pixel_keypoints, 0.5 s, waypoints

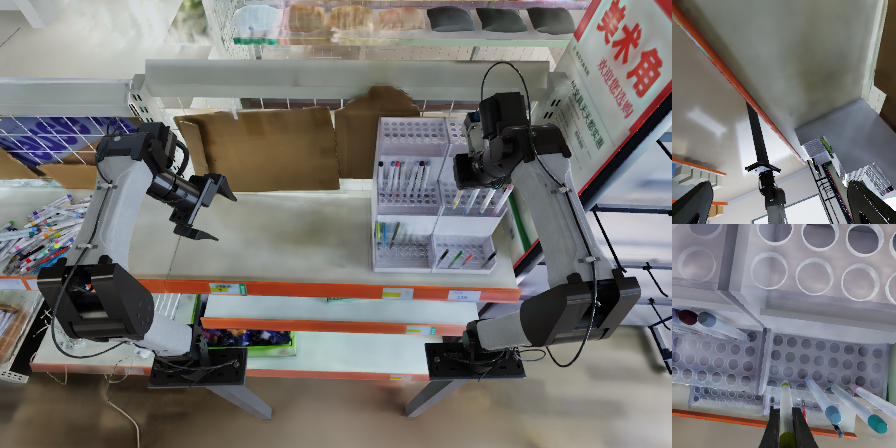R 276 -97 794, -4 8 100, 99 -9 4, 9. L -240 -14 790, 50 39 77, 34 -91 24, 91. Camera 888, -1 -54 -84

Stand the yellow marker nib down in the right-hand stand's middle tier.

R651421518622440516631438515 L340451500399454501375528499
